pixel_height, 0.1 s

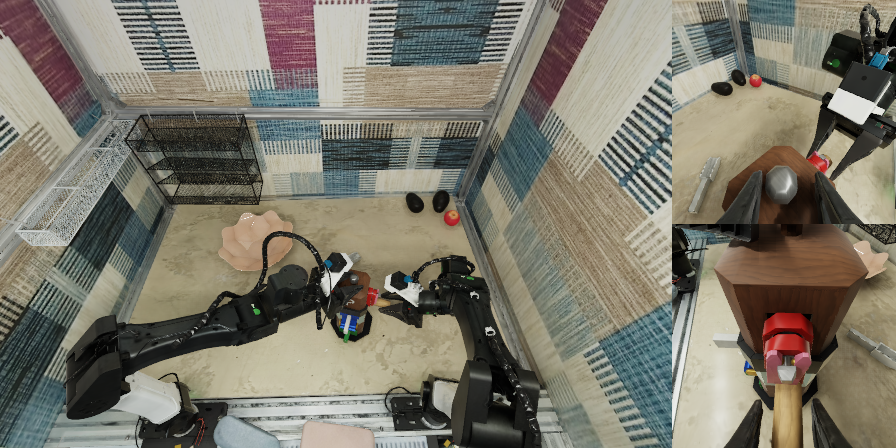R 115 734 351, -86 48 20, 24 1 97, 35. L 32 647 364, 83 28 48, 50 -1 -86, 37. Camera 893, -1 77 64, 100 1 0

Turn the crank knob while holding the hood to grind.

R387304158499501497501 L351280252501498499501
